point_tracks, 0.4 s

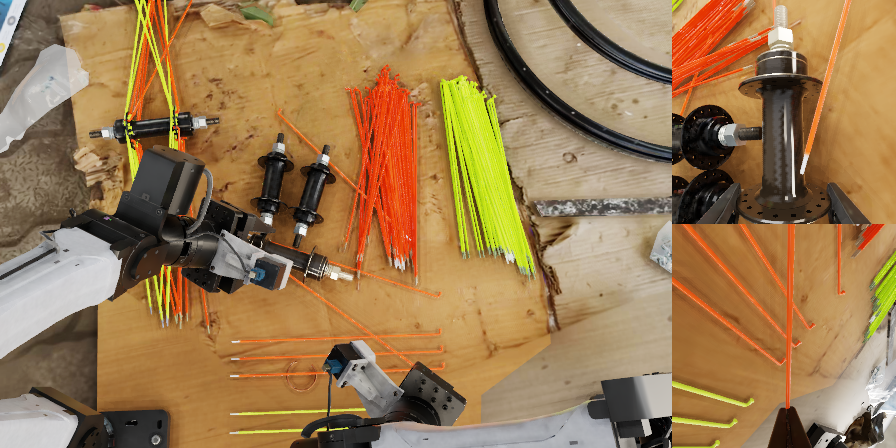R 118 193 724, 39 -17 90, 46 -81 -35, 2. L -100 34 799, 61 10 78, -31 94 12, 56. Camera 802, 0 -32 -95
0: (405.9, 435.5, 0.616)
1: (430.6, 393.3, 0.728)
2: (440.1, 380.1, 0.720)
10: (185.9, 242.5, 0.705)
11: (251.3, 276.6, 0.804)
12: (268.2, 222.4, 0.795)

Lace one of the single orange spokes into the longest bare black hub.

0: (403.6, 434.4, 0.604)
1: (422.9, 389.4, 0.718)
2: (432.0, 377.1, 0.712)
10: (185.9, 242.6, 0.705)
11: (252.4, 272.9, 0.803)
12: (267.0, 226.2, 0.796)
